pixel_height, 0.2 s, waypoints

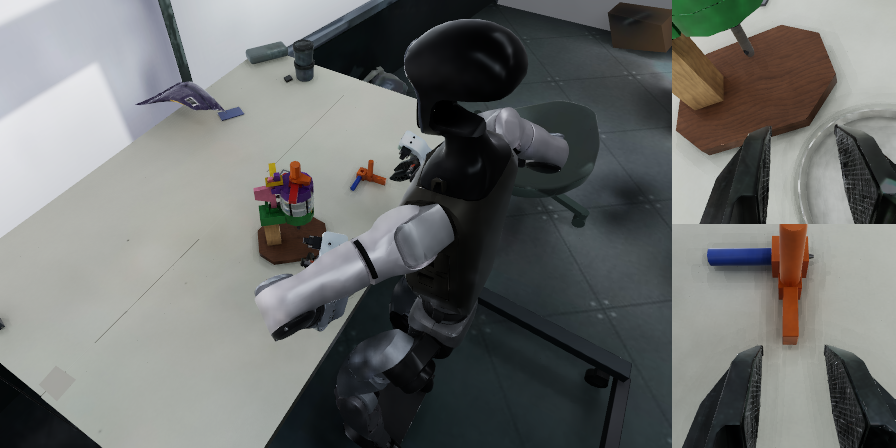R 148 775 803, -68 65 34, 44 0 90, 27. L -32 753 539, -15 49 86, 96 30 0, 30. Camera 825, 0 77 64, 100 0 0

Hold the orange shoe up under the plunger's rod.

R395174050500500500499 L322255073501500498501
